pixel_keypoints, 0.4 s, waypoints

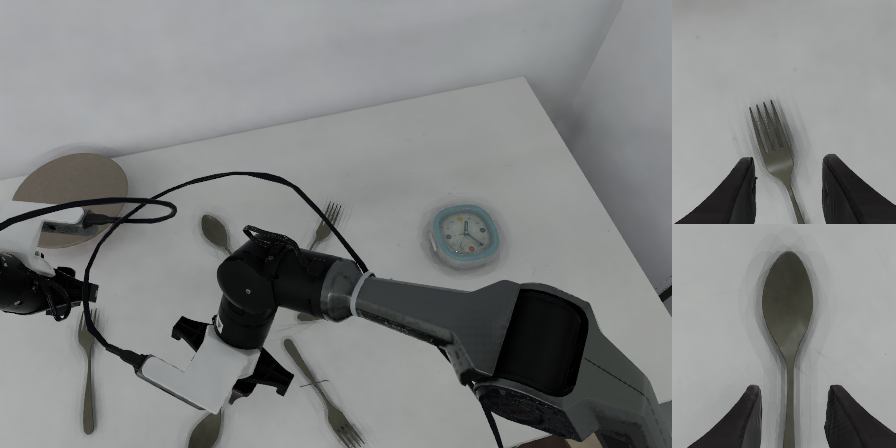R -135 195 693, -29 69 66, -89 -45 8, 27. L -339 88 706, 3 23 97, 100 7 -5, 27. Camera 770, 0 -53 -85

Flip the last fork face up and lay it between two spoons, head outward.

L192716498257718500218728491
